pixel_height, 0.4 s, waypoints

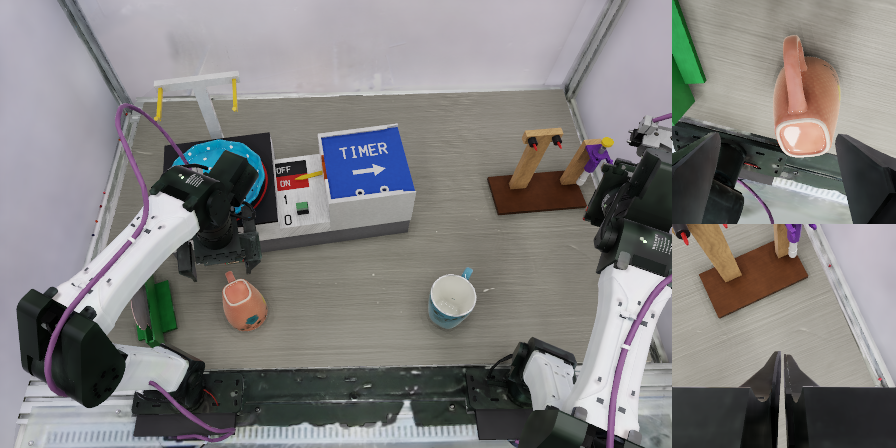R 417 675 441, 32 52 79, 93 -1 -37, 0. L -231 788 383, -18 96 20, 97 13 22, 87. Camera 938, -3 86 51, 100 3 0

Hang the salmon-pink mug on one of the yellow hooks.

R603199261499499500500 L229279141494432482501
